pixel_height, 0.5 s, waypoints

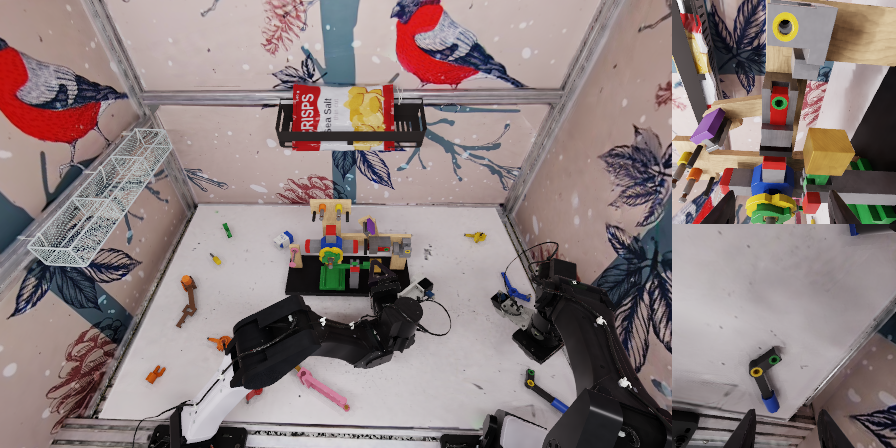R 421 696 288, 26 97 4, 83 -24 50, 38. L 86 656 470, -19 3 98, 10 100 -1, 57. Camera 802, -1 72 70, 100 2 0

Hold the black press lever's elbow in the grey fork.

R547383058467477507499 L362263189495504486501
